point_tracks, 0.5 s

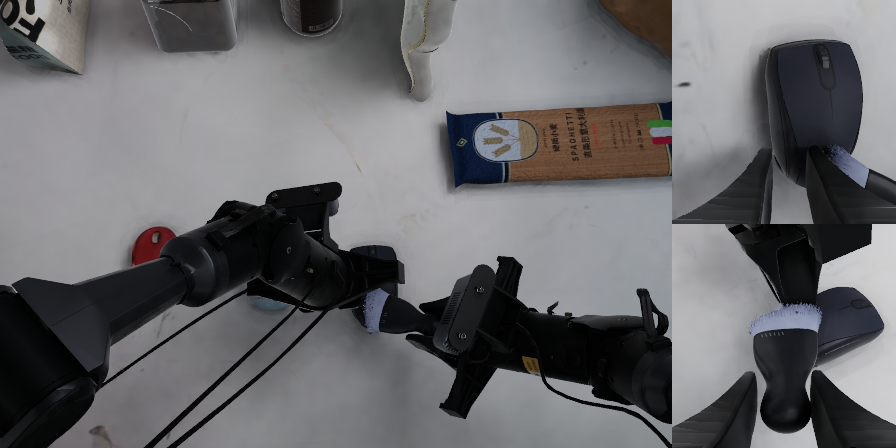R 94 104 925, -67 -3 74, 40 -86 32, 28. L 14 75 970, 37 28 88, 93 -12 -35, 18. Camera 987, 0 -31 -95
0: (524.8, 341.2, 0.837)
1: (419.0, 347.0, 0.917)
2: (436.2, 305.2, 0.933)
10: (303.9, 267.4, 0.864)
11: (365.8, 292.4, 0.963)
12: (332.4, 295.7, 0.977)

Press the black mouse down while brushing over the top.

0: (531.0, 381.0, 0.836)
1: (431.9, 368.7, 0.924)
2: (439.4, 351.2, 0.930)
10: (303.9, 267.3, 0.864)
11: (365.5, 292.4, 0.964)
12: (332.8, 295.7, 0.977)
